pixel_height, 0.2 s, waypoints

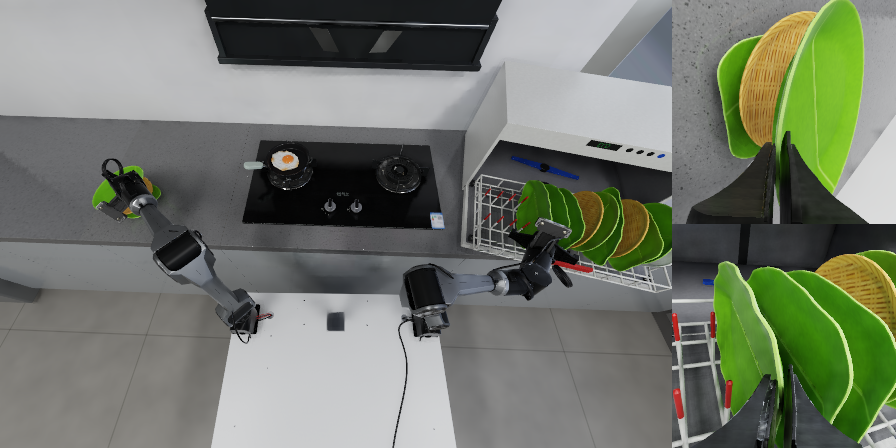R 582 675 351, 63 29 73, 78 -19 -60, 5. L -636 727 501, -57 73 37, -63 -68 38, 4. Camera 865, 1 88 48, 100 -1 0

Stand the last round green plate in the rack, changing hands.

R546231190498498498495 L130195139501500500496
